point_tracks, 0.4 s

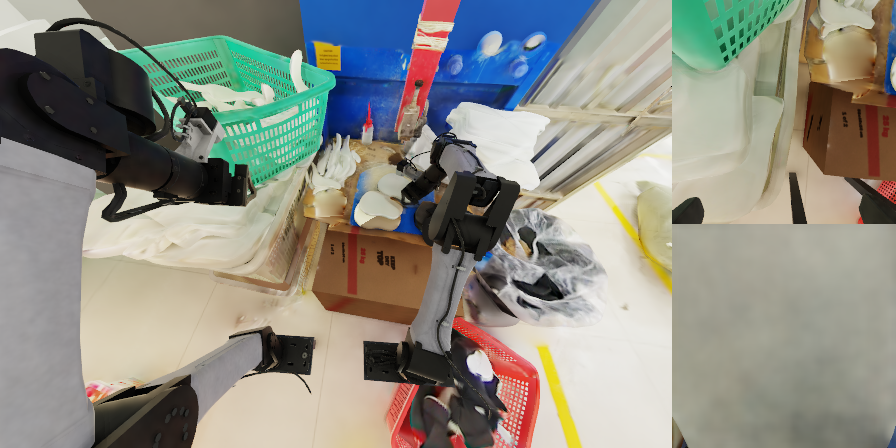R 283 -103 710, -13 33 93, 78 -54 30, 74. L -209 -63 365, 7 3 100, 100 3 -7, 92. Camera 583, -4 -51 -86
0: (429.6, 179.1, 0.598)
1: (402.4, 203.2, 0.696)
2: (418.9, 190.7, 0.724)
10: (169.3, 173.2, 0.245)
11: (256.2, 192.2, 0.361)
12: (201.0, 191.3, 0.369)

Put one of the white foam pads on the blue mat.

0: (432.3, 177.3, 0.601)
1: (405.0, 200.7, 0.701)
2: (422.1, 189.8, 0.726)
10: (169.2, 173.2, 0.245)
11: (256.2, 192.3, 0.361)
12: (201.0, 191.2, 0.369)
